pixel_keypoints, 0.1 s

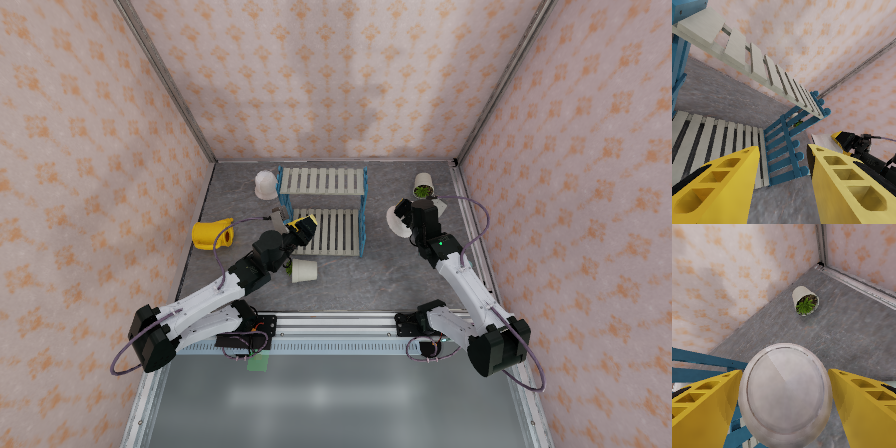R 261 -37 898, 11 -44 89, 81 56 17, 85. L -91 -12 840, 48 -66 57, 66 -16 -74, 46. Camera 985, -1 -50 -87

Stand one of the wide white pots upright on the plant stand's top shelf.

R587505442569461437588488451 L456535488485485462473492481
